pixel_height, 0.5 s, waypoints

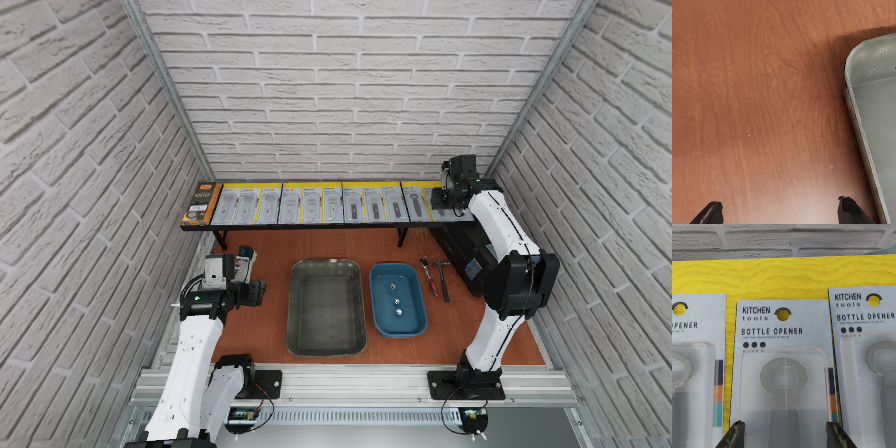R 352 655 627, 3 80 60, 100 -3 -1, 47. L -235 724 350, 11 82 56, 98 -1 -18, 60. Camera 886, 1 78 63, 100 -1 0

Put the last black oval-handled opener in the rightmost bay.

R440195251508497502496 L252286162500500500499
